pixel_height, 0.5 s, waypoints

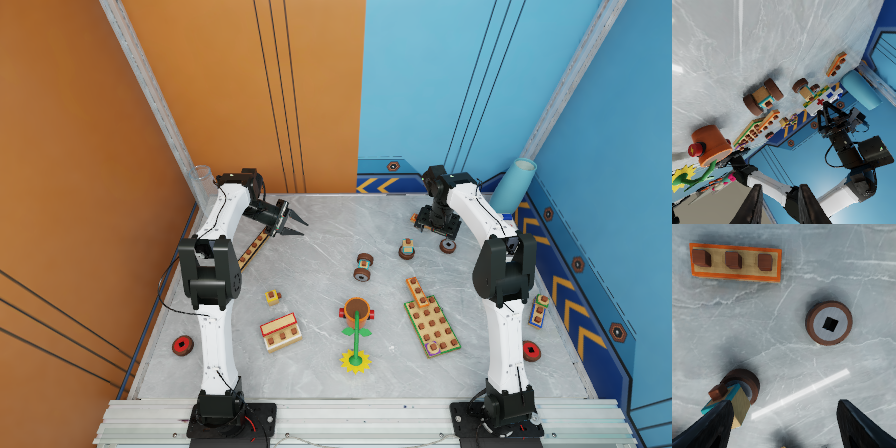R 297 770 616, 11 98 17, 88 -1 -47, 74. L -101 693 575, 82 58 1, 40 -57 72, 26. Camera 871, -1 76 65, 100 1 0

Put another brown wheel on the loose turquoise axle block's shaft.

R451238068504546498501 L302228178500500500501
